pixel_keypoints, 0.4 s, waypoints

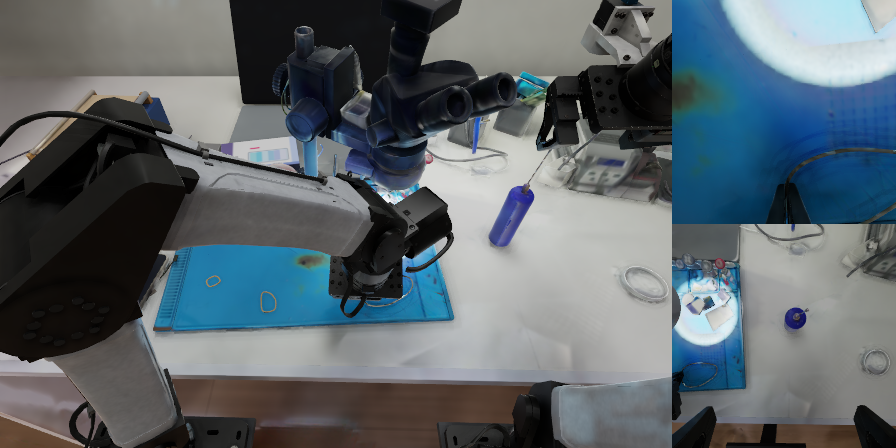R 287 -96 416, 1 25 97, 100 0 -1, 95. L 42 101 590, -1 36 93, 100 6 -2, 3. Camera 552, -1 -66 -75

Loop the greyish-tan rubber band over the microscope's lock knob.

R843273500 L532558476534589480521589480
